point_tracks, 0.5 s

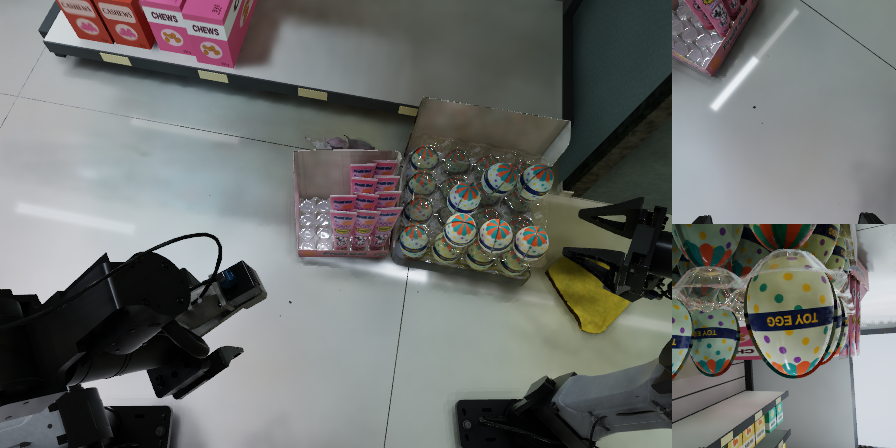R 335 14 659, -80 -24 55, -51 76 -40, 66. L -130 116 540, 45 10 89, 48 82 -33, 66. Camera 785, 3 -39 -92
0: (684.9, 258.8, 0.593)
1: (589.3, 210.8, 0.676)
2: (570.1, 259.1, 0.642)
10: (132.4, 339.7, 0.434)
11: (236.3, 362.0, 0.526)
12: (206.0, 294.1, 0.555)

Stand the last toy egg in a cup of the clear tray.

0: (709.5, 259.6, 0.568)
1: (608.9, 221.0, 0.670)
2: (590.3, 272.8, 0.640)
10: (132.2, 339.8, 0.434)
11: (236.2, 361.8, 0.526)
12: (206.0, 294.3, 0.554)
